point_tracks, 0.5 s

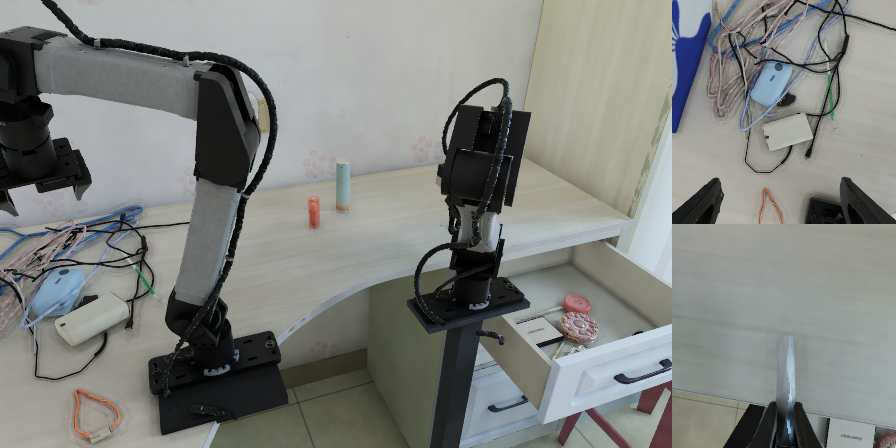R 251 10 1064, -24 57 79, 88 -21 42, 13. L -424 -34 740, -26 55 79, 83 -29 47, 81. Camera 605, 0 -86 -50
0: (482.4, 193.4, 0.969)
1: (449.4, 230.3, 1.057)
2: (461.8, 227.0, 1.071)
10: (27.3, 145.4, 0.645)
11: (82.8, 191.8, 0.764)
12: (6.3, 210.2, 0.716)

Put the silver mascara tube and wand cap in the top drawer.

0: (561.5, 195.4, 0.954)
1: (529.1, 225.8, 1.058)
2: (537.8, 224.6, 1.061)
10: (27.3, 145.4, 0.645)
11: (83.2, 191.7, 0.764)
12: (5.9, 210.3, 0.716)
